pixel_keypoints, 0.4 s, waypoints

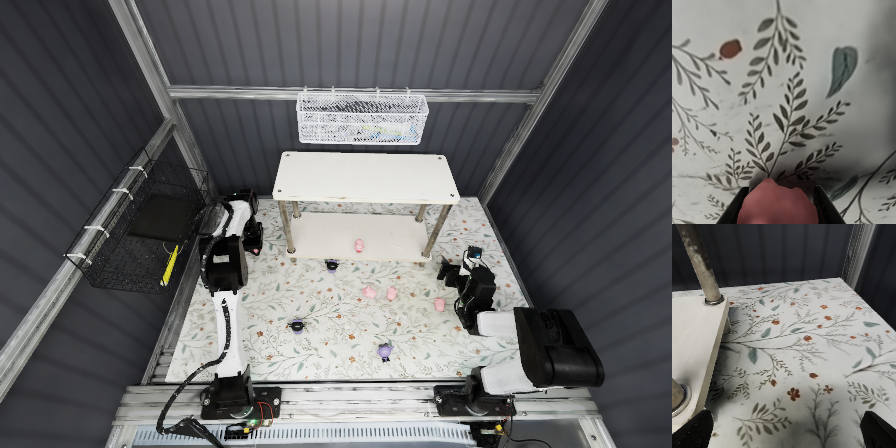R 396 124 926, 14 -52 84, 99 13 -9, 94. L -289 89 1047, -1 63 78, -11 -77 62, 40. Camera 885, 1 -64 -77

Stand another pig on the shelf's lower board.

R631596500 L413502489425526486417541494
